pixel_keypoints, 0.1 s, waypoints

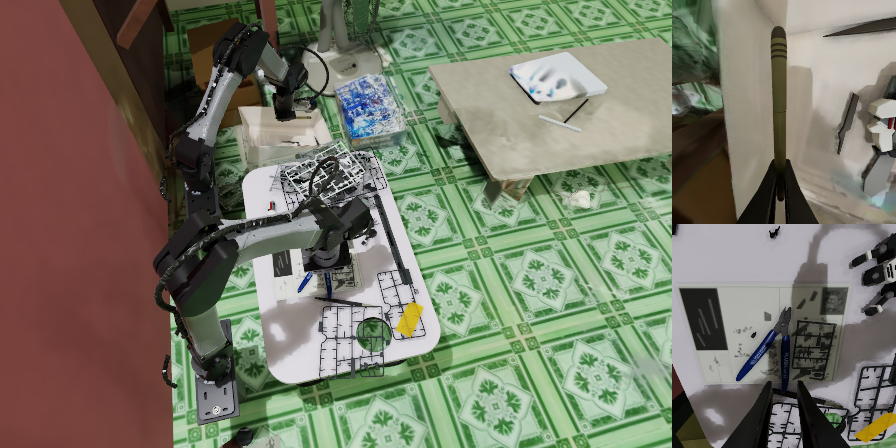R -23 96 999, -1 38 93, 99 -14 7, 27. L -189 -378 1553, -17 26 95, 21 95 -22, 9. Camera 1223, 0 -53 -85

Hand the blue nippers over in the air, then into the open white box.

R491538502481565501498561501 L449318500447348501447341499
